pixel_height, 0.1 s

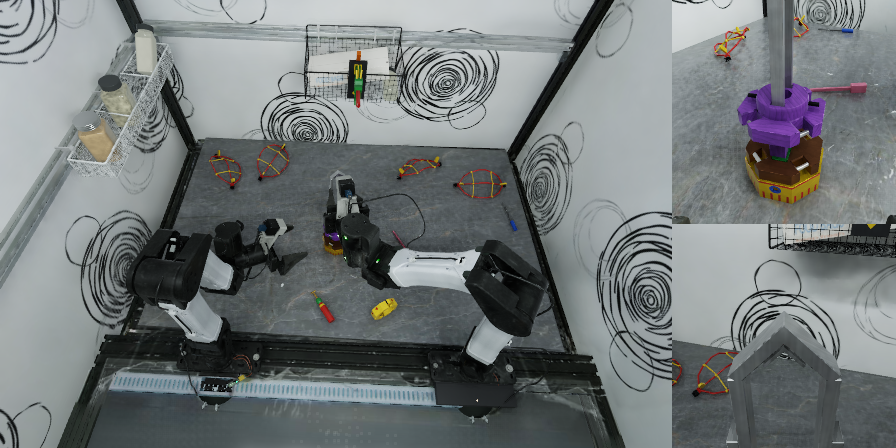R 15 675 534, -24 6 97, 97 0 24, 35. L -98 821 484, 87 19 45, 46 0 -89, 89. Camera 930, 1 84 55, 100 -1 0

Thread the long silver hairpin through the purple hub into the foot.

R339194248499500500465 L296241110500500500501
